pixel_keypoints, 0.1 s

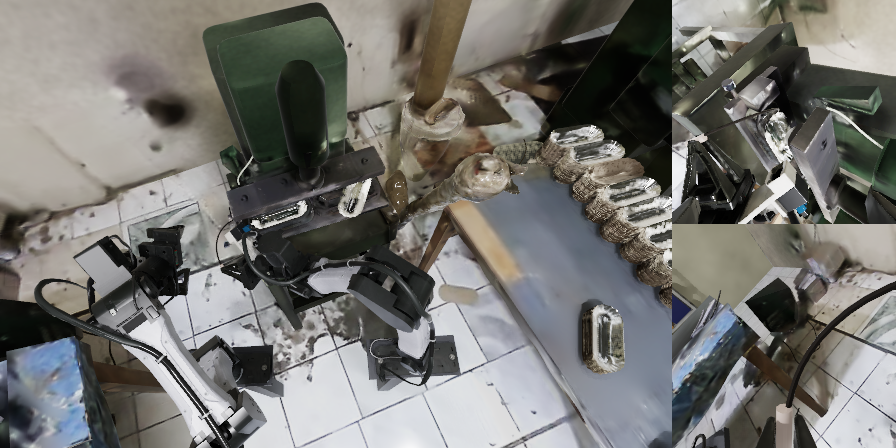R -265 108 911, -94 7 34, 27 -47 84, 8. L -316 54 768, 9 -36 93, 3 -93 -36, 92. Camera 984, -2 -47 -88

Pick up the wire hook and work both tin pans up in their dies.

R440562530397569536401562528 L315583500
